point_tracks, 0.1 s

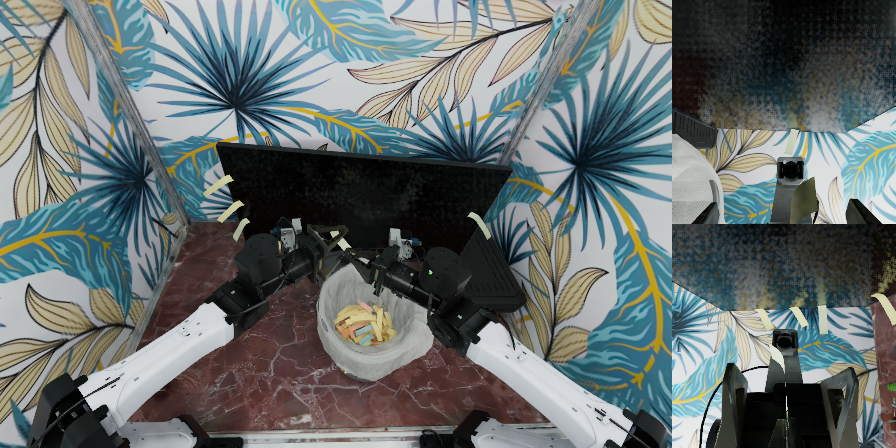R 32 60 598, -83 -41 38, -3 71 71, 1. L 8 39 620, 80 -39 45, 7 -68 -73, 73. Camera 847, 3 -69 -72
0: (404.6, 281.0, 0.552)
1: (351.9, 249.6, 0.590)
2: (351.3, 256.0, 0.605)
10: (291.0, 267.8, 0.566)
11: (341.4, 227.7, 0.586)
12: (337.9, 255.2, 0.653)

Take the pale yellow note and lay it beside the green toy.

0: (404.6, 281.0, 0.552)
1: (351.9, 249.8, 0.590)
2: (351.2, 255.9, 0.604)
10: (290.9, 266.8, 0.563)
11: (341.1, 229.7, 0.590)
12: (338.3, 251.6, 0.644)
